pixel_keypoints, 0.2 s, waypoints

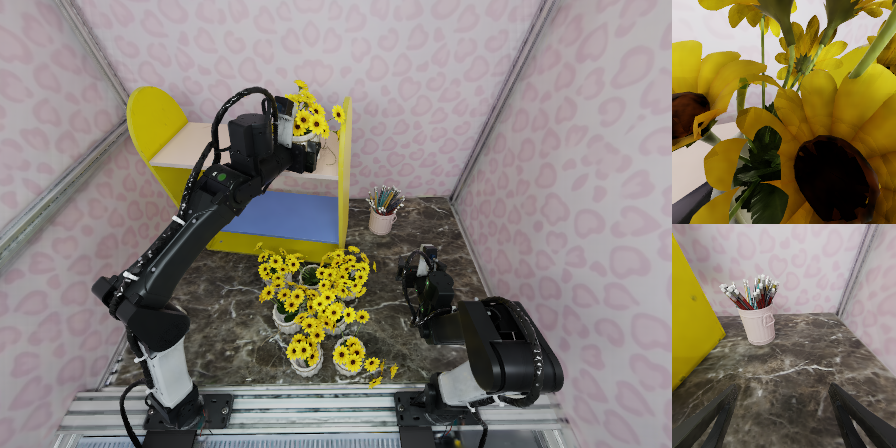R 253 112 798, 1 -59 81, 100 2 0, 94. L -85 -199 615, 38 -56 74, 92 30 -24, 87. Camera 799, 0 -64 -77

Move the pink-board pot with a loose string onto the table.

R590598500560552500598553500 L418383368465352379439344368
